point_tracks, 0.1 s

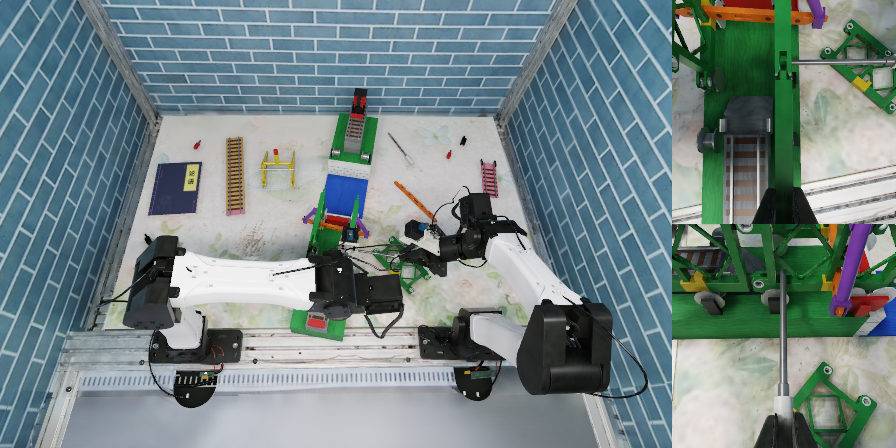R 162 75 851, -78 19 59, 18 -84 51, 11. L 14 122 759, 6 -1 100, 98 17 -6, 11. Camera 890, 2 -49 -87
0: (455.5, 248.0, 0.780)
1: (404.8, 262.1, 0.843)
2: (405.9, 250.1, 0.859)
10: (339.9, 294.1, 0.639)
11: (350.1, 283.9, 0.758)
12: (335.2, 281.2, 0.760)

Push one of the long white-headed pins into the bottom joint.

0: (455.5, 248.1, 0.780)
1: (405.0, 259.9, 0.846)
2: (405.7, 252.3, 0.856)
10: (339.7, 293.1, 0.640)
11: (347.6, 282.6, 0.759)
12: (338.1, 280.9, 0.760)
